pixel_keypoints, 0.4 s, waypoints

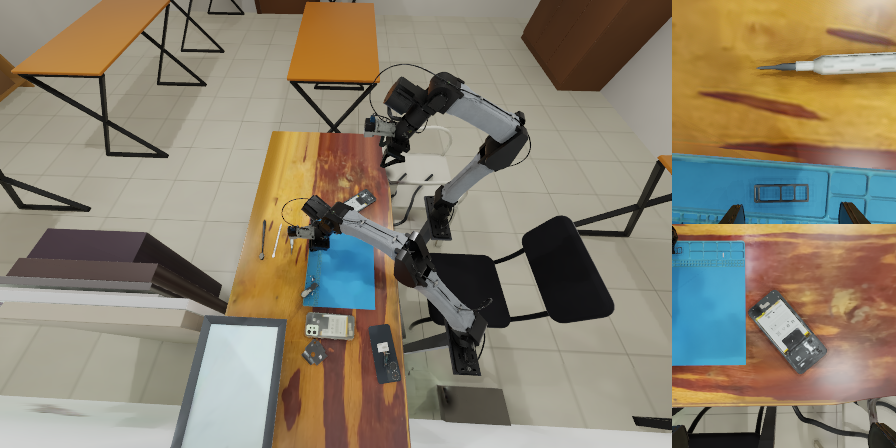R 154 -229 795, -43 43 80, 6 -87 50, 92. L -89 73 914, -42 45 79, -5 -88 47, 49. Camera 881, 0 -50 -87

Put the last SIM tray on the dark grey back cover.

R571355500 L488517541478528535479548539
